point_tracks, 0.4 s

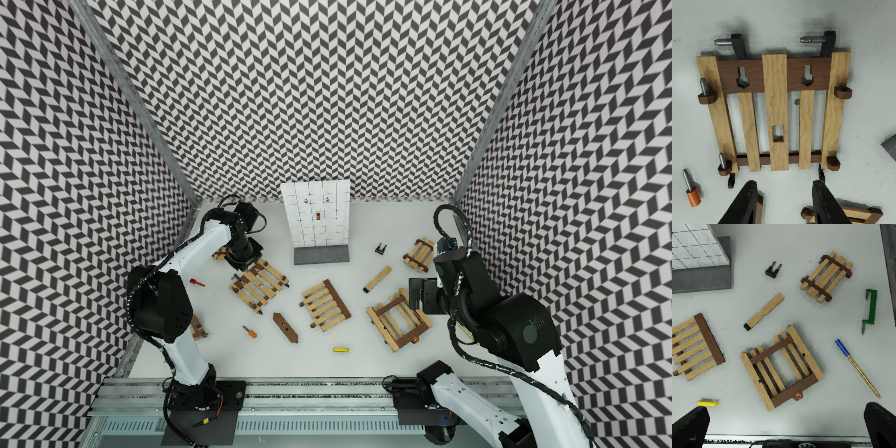R 216 140 607, -1 0 100, 100 0 1, 92. L -279 136 891, -1 59 81, 65 -61 46, 32. Camera 887, -1 -63 -77
0: (458.1, 302.5, 0.487)
1: (408.3, 287.0, 0.607)
2: (458.2, 286.7, 0.608)
10: (240.7, 246.3, 0.794)
11: (256.8, 260.3, 0.903)
12: (244.1, 271.2, 0.879)

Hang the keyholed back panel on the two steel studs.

0: (458.0, 302.4, 0.487)
1: (408.2, 287.0, 0.607)
2: (458.2, 286.7, 0.608)
10: (245.0, 256.2, 0.839)
11: (260.1, 270.4, 0.944)
12: (248.3, 280.9, 0.918)
